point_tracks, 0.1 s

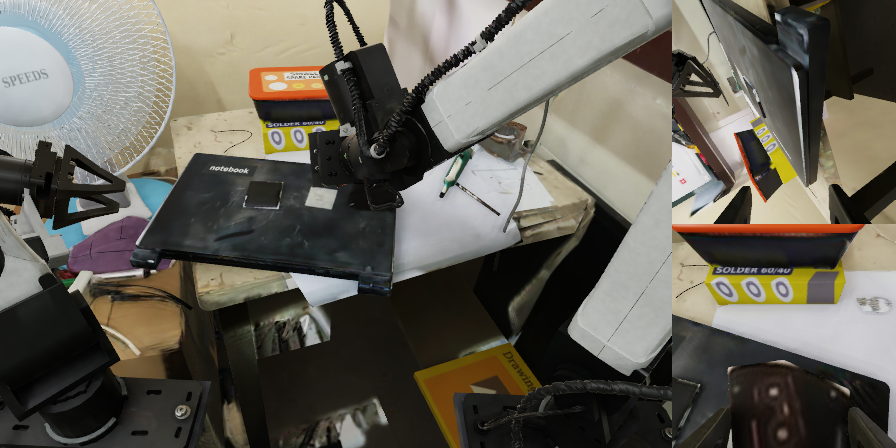R 14 -91 638, -19 -9 98, 98 -10 19, 72. L -296 -37 600, 85 14 51, -50 51 70, 47. Camera 439, 3 -74 -67
0: (368.5, 154.4, 0.521)
1: (313.8, 162.0, 0.629)
2: (377.2, 157.3, 0.646)
10: (0.9, 179.2, 0.539)
11: (108.3, 209.8, 0.623)
12: (116.2, 181.8, 0.576)

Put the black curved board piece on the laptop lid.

0: (364.0, 176.9, 0.529)
1: (312.8, 181.1, 0.639)
2: (373.9, 175.4, 0.654)
10: (1.0, 179.1, 0.539)
11: (108.3, 209.9, 0.623)
12: (116.3, 181.9, 0.576)
